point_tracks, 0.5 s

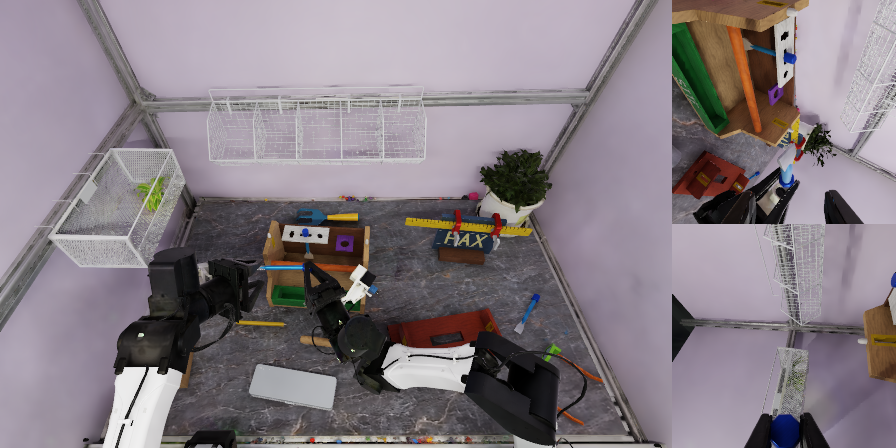R -56 95 713, -46 -80 37, -13 48 87, 16. L -154 97 670, 48 -24 84, 4 -95 -30, 39. Camera 872, -2 -64 -77
0: (336.1, 321.9, 0.669)
1: (309.9, 266.2, 0.698)
2: (308.8, 272.5, 0.729)
10: (208.3, 299.8, 0.569)
11: (256.9, 259.8, 0.662)
12: (257.6, 287.3, 0.679)

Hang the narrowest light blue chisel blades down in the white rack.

0: (348.4, 278.4, 0.684)
1: (311.0, 238.3, 0.732)
2: (315.2, 240.3, 0.749)
10: (200.1, 304.9, 0.551)
11: (252.4, 264.1, 0.643)
12: (253.0, 293.0, 0.660)
